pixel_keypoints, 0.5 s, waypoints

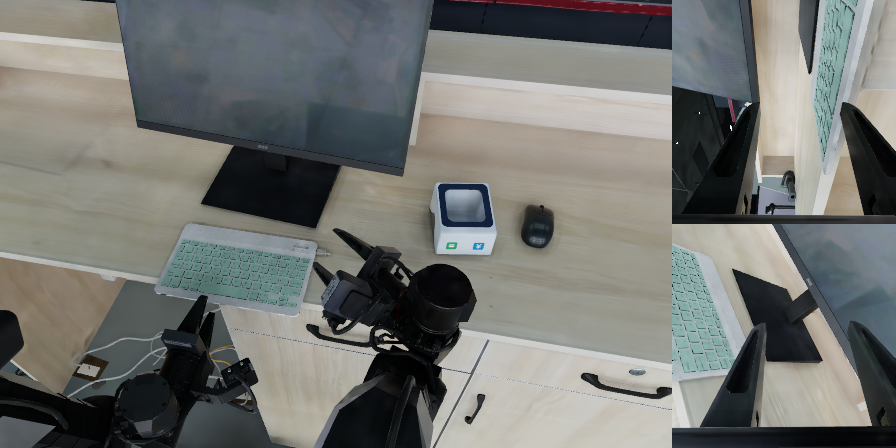R -7 36 653, -68 -56 47, 51 -83 -24, 49. L -198 133 743, 18 -76 62, 2 64 77, 48. Camera 690, -1 -64 -77

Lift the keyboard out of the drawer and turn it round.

R561626500483569499507511501 L356736559387643549379614557
